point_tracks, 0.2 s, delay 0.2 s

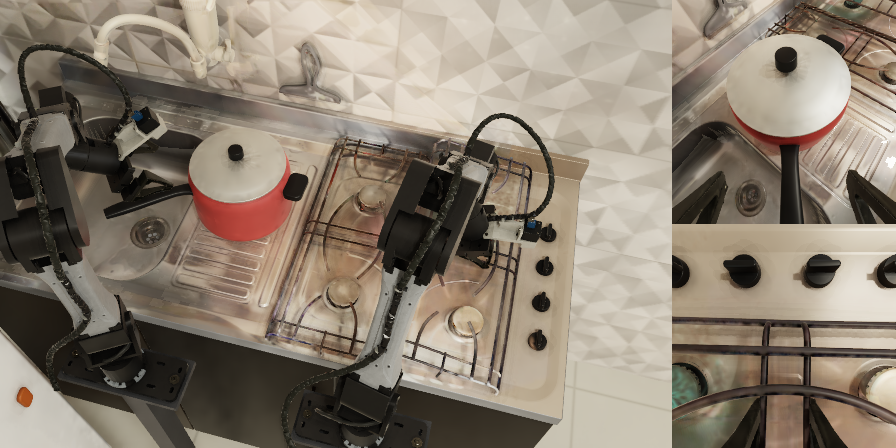R 276 59 1231, 39 60 70, -25 80 -54, 33. L -316 -102 1184, 68 8 73, 41 78 -48, 89. Camera 1112, 0 -57 -82
0: (468.7, 216.6, 1.147)
1: (487.1, 244.0, 1.245)
2: (483.3, 267.9, 1.216)
10: (94.6, 155.9, 1.096)
11: (167.3, 189.7, 1.157)
12: (149.8, 144.7, 1.210)

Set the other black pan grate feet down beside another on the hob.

0: (470.8, 220.9, 1.156)
1: (497.7, 256.1, 1.234)
2: (496.4, 264.9, 1.223)
10: (94.7, 162.6, 1.106)
11: (166.9, 197.2, 1.163)
12: (149.9, 154.2, 1.221)
